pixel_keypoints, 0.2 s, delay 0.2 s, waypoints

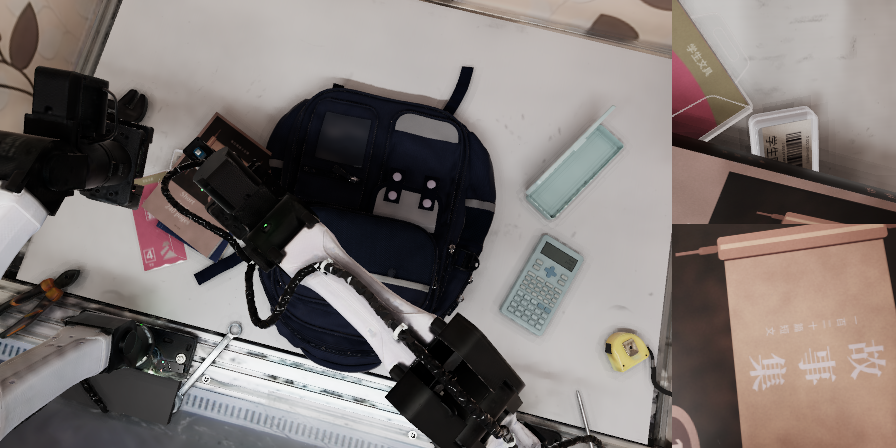R -162 -56 700, -42 -28 86, 70 -71 11, 59. L -295 -93 647, -1 -15 99, 26 -96 -14, 69. Camera 749, 0 -17 -99

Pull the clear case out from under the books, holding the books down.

R413477506373477500409422502 L262410500311367501300449499
